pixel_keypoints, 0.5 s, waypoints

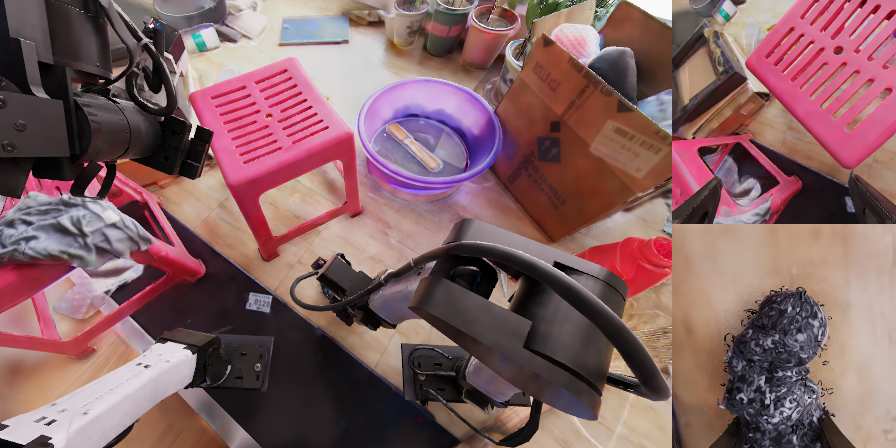R 19 179 664, -22 23 95, 66 -68 32, 34. L -231 -126 380, -11 -29 95, 91 35 21, 91. Camera 695, -3 -44 -90

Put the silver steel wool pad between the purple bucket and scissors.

R540594455520595476526587457 L278360500377391501291338499
